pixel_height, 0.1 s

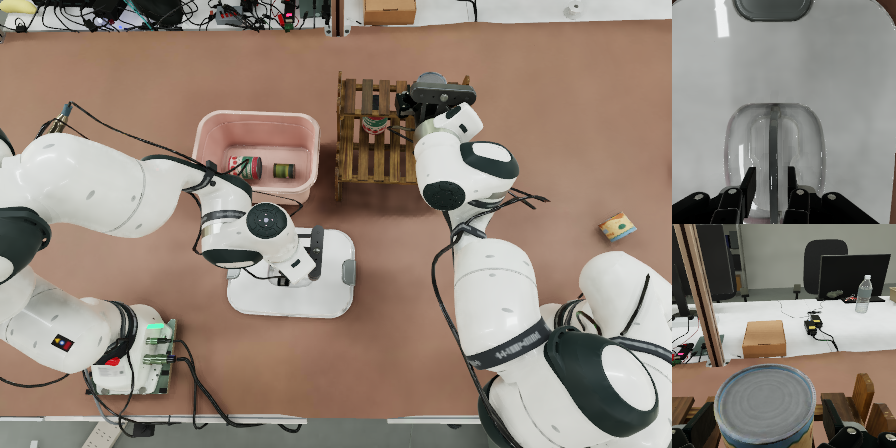R 203 769 599, 7 37 93, 100 0 -7, 90. L -132 1017 242, 0 100 0, -6 0 -100, 30. Camera 1063, -1 94 33, 100 1 0

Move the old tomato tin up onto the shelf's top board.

R431094309500500500500 L286266054500500500512
